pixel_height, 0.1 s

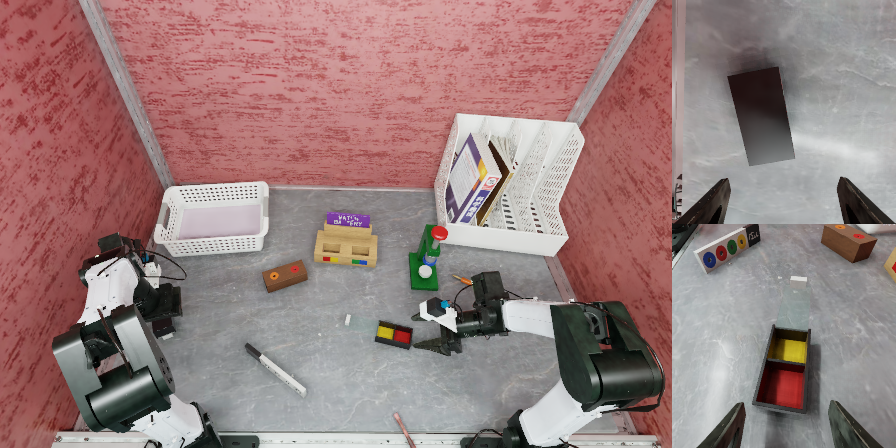R 213 838 376, -85 51 7, 8 -1 100, 64. L -374 797 386, 0 99 11, 97 -2 26, 77. Camera 884, 2 77 64, 100 -2 0

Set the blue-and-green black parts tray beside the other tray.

R418328050500501501501 L157315084499486500501
